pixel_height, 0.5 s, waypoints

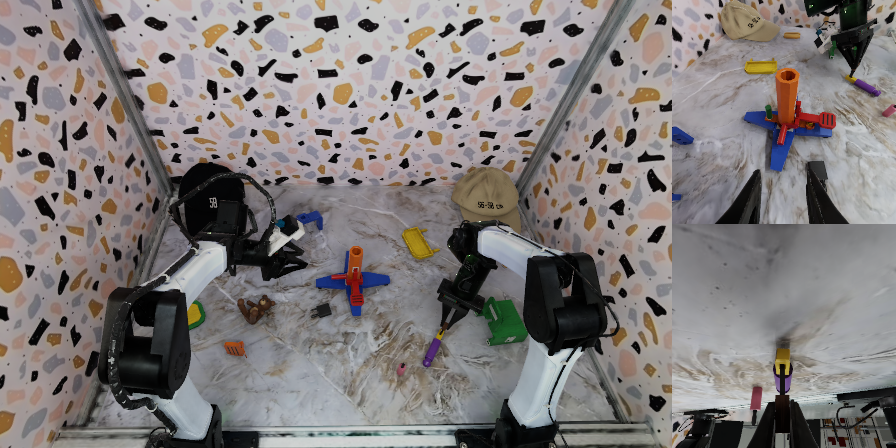R 284 808 391, -26 87 -41, 85 1 -52, 9. L -66 702 496, 84 48 24, 28 -3 -96, 31. Camera 867, 2 76 65, 100 -3 0

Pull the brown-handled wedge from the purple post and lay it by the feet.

R449320072499500500491 L300258166500500500501
